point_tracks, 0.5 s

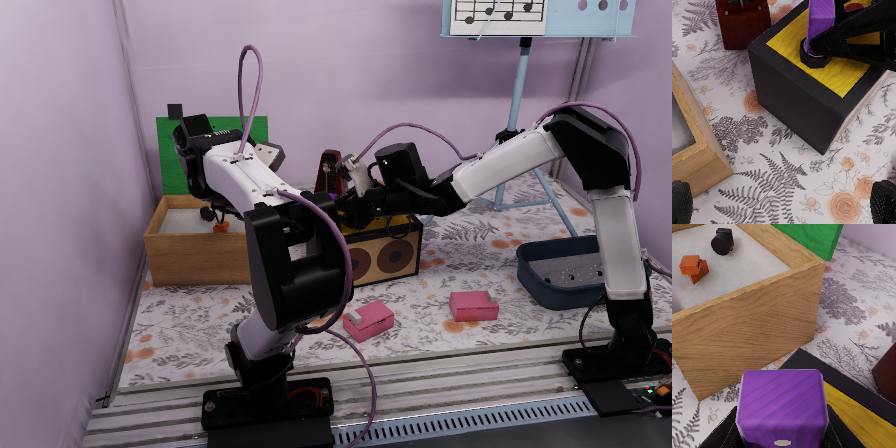R -6 -32 1056, -79 7 61, 52 -45 72, 26. L -114 -28 921, 38 18 91, 88 25 -41, 71. Camera 688, 1 -85 -52
0: (383.4, 202.3, 0.982)
1: (326.9, 213.2, 1.039)
2: (338.9, 203.4, 1.072)
10: (232.2, 191.6, 0.812)
11: (292.5, 214.1, 0.902)
12: (249.3, 201.8, 0.940)

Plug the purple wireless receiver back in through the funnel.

0: (385.1, 210.6, 0.989)
1: (328.5, 230.0, 1.042)
2: (346.5, 214.4, 1.092)
10: (232.2, 191.5, 0.812)
11: (292.8, 214.0, 0.902)
12: (249.2, 201.6, 0.940)
